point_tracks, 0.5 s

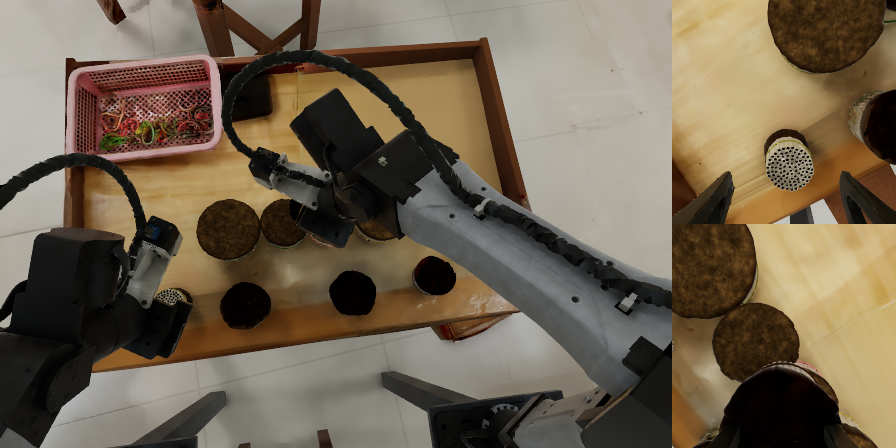R -30 -17 581, -37 13 92, 39 -88 28, 42. L -233 98 530, 2 -4 100, 92 39 0, 78. Camera 636, 10 -27 -96
0: (348.4, 196.5, 0.471)
1: (306.1, 231.4, 0.572)
2: (323.5, 193.8, 0.590)
10: (103.5, 325.4, 0.410)
11: (192.6, 313.4, 0.530)
12: (123.7, 283.8, 0.530)

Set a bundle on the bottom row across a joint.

0: (345.8, 196.6, 0.469)
1: (304.8, 227.2, 0.572)
2: (317.6, 199.0, 0.585)
10: (101.2, 330.4, 0.410)
11: (191.6, 317.4, 0.529)
12: (123.3, 288.1, 0.530)
